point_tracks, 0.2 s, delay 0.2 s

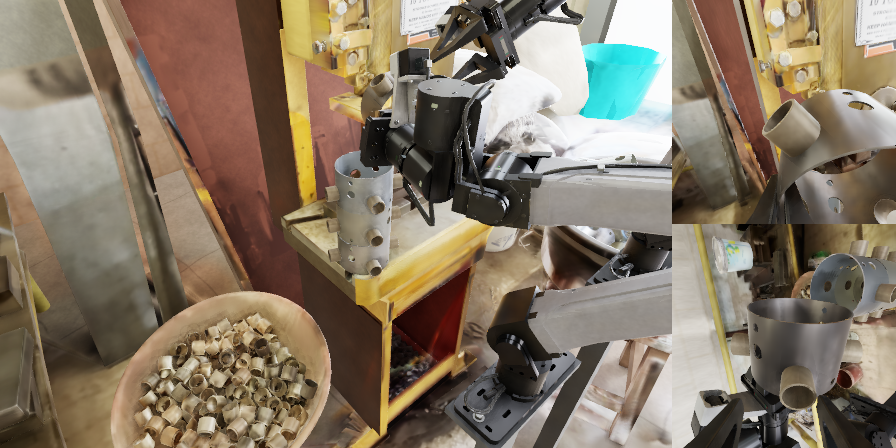R 158 -223 607, -79 59 19, 55 53 64, 55. L 58 -154 612, -32 -56 76, 94 -11 32, 5. Camera 568, -5 -80 -59
0: (517.6, 13.2, 0.584)
1: (435.1, 49.2, 0.583)
2: (455.1, 89.0, 0.631)
10: (414.5, 153.7, 0.520)
11: (383.7, 117.8, 0.616)
12: (368.3, 118.3, 0.608)

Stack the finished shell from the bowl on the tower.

0: (508.4, 25.3, 0.596)
1: (427.9, 63.1, 0.597)
2: (450.4, 101.1, 0.643)
10: (414.5, 153.8, 0.520)
11: (382.3, 118.1, 0.615)
12: (369.8, 118.5, 0.609)
